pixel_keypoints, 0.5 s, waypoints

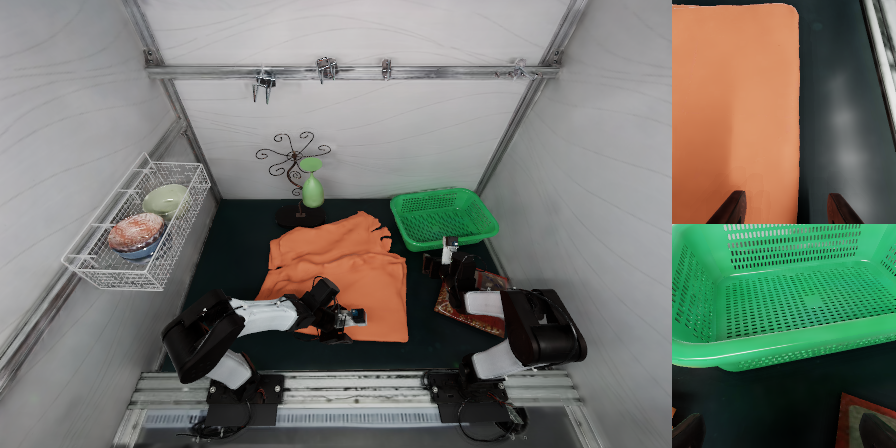R 360 117 953, 3 -37 93, 100 3 -3, 94. L 39 328 825, 67 53 52, -7 74 -67, 51. Camera 881, 0 -66 -75

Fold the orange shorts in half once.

L488646523514684520516653512
